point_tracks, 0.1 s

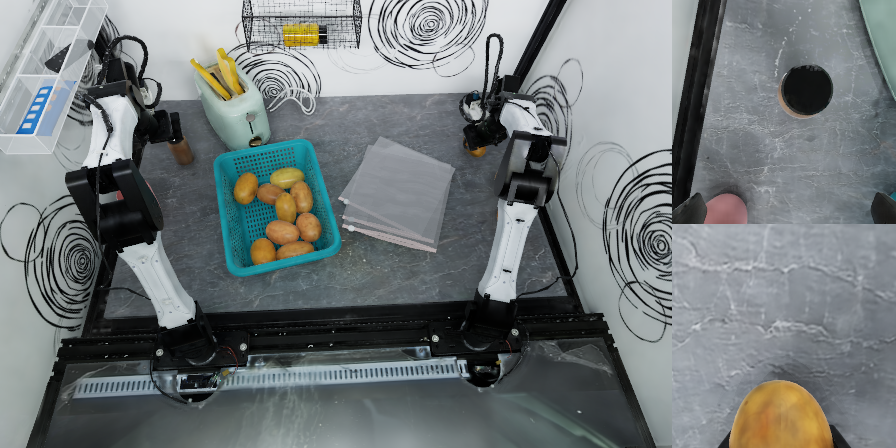R 401 -238 1136, -7 13 99, 96 -28 10, 47. L -437 -208 958, -11 10 99, 97 -22 13, 91. Camera 901, 1 -49 -87
0: (492.8, 127.1, 1.017)
1: (462.9, 145.4, 1.132)
2: (484.1, 139.5, 1.139)
10: (139.5, 122.0, 0.839)
11: (181.4, 135.0, 0.965)
12: (134.9, 143.6, 0.950)

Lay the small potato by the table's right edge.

0: (492.8, 127.1, 1.017)
1: (466.8, 144.4, 1.134)
2: (480.3, 140.6, 1.138)
10: (139.5, 122.0, 0.839)
11: (181.4, 135.0, 0.965)
12: (135.0, 143.6, 0.950)
